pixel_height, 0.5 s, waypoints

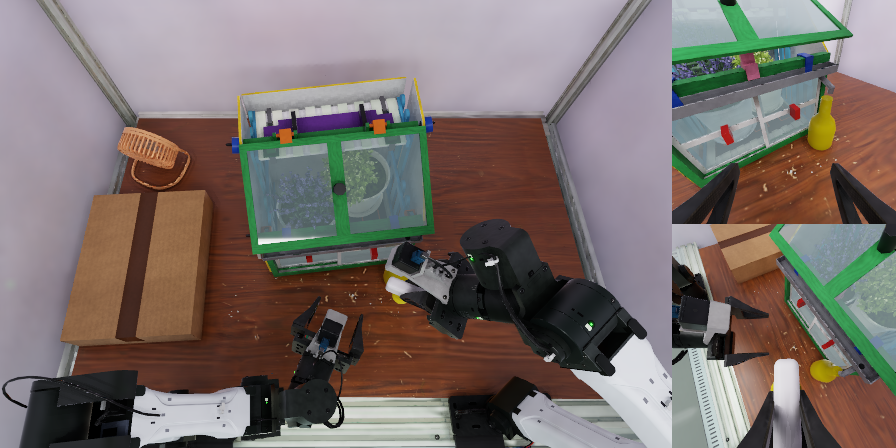R 108 597 166, -61 74 27, 40 0 92, 19. L -1 725 164, 36 17 92, 92 8 -38, 79. Camera 875, -1 91 42, 100 1 0

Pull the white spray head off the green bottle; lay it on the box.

R410292278500500500481 L308307179491504511501
